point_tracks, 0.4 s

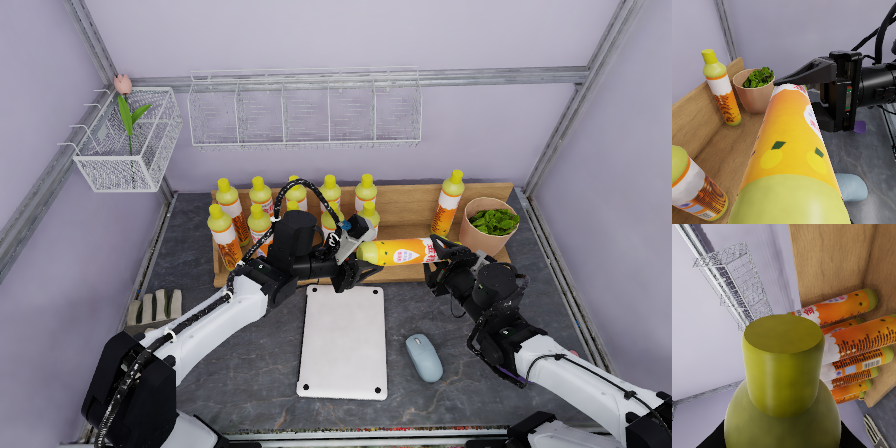R 198 48 808, -41 -63 66, -22 77 60, 46. L 74 70 764, 90 -2 43, 32 72 -62, 40. Camera 898, 0 -64 -77
0: (466.5, 289.6, 0.729)
1: (436.4, 235.2, 0.789)
2: (424.8, 258.2, 0.828)
10: (317.8, 263.8, 0.712)
11: (379.5, 271.6, 0.745)
12: (368.0, 248.0, 0.782)

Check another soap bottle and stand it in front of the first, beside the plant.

0: (466.1, 290.9, 0.731)
1: (430.8, 246.0, 0.806)
2: (427.5, 253.1, 0.818)
10: (317.5, 262.4, 0.709)
11: (378.9, 267.2, 0.744)
12: (369.4, 247.6, 0.774)
